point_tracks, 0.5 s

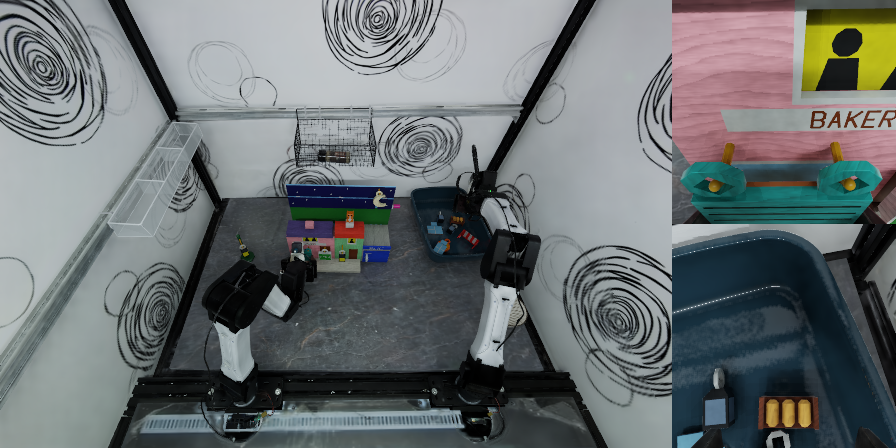R 501 -67 1064, 15 1 99, 97 17 -15, 68. L -123 122 979, 3 -50 86, 100 3 -2, 69. Camera 890, 0 -64 -77
0: (475.9, 204.1, 0.946)
1: (453.3, 205.0, 1.071)
2: (477.0, 208.6, 1.058)
10: (296.5, 281.1, 0.875)
11: (314.2, 258.4, 0.978)
12: (289.2, 257.7, 0.979)

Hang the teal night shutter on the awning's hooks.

0: (475.9, 204.1, 0.946)
1: (453.3, 205.0, 1.071)
2: (477.1, 208.6, 1.057)
10: (296.9, 279.8, 0.887)
11: (308.6, 257.2, 0.989)
12: (295.2, 256.9, 0.990)
